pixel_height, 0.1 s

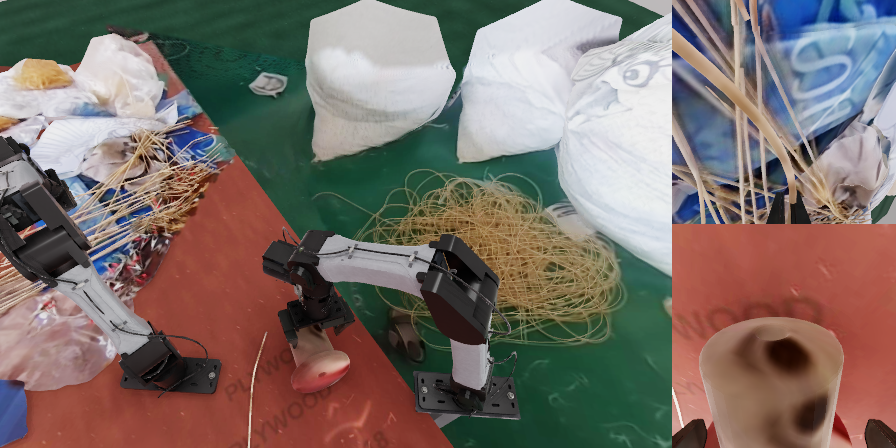R -37 788 264, -4 95 -31, 92 16 35, 91. L -668 761 595, -23 86 45, -49 -50 71, 5. Camera 869, 1 82 57, 100 -1 0

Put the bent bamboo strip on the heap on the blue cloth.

R315342076501504503501 L069204094499500500495
